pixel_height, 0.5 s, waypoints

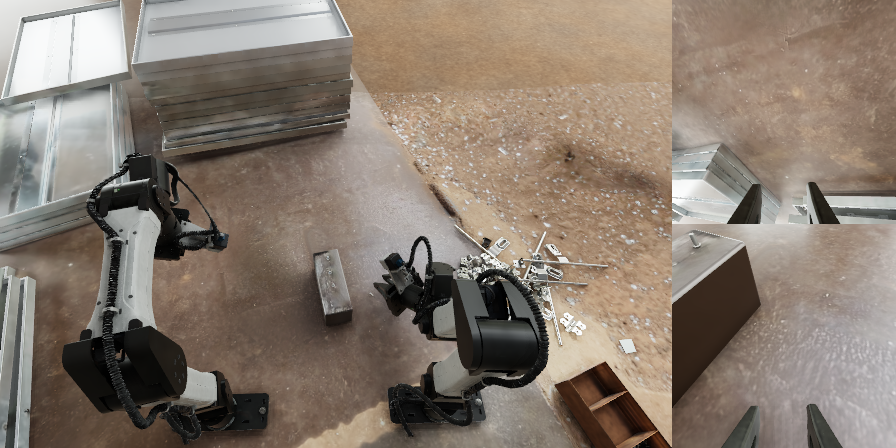R 114 833 392, -60 51 61, 74 6 67, 30. L -346 648 394, -20 95 25, -6 24 -97, 28. Camera 881, 0 82 57, 100 0 0

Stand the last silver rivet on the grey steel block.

R376290036502478496501 L176242240504502499501
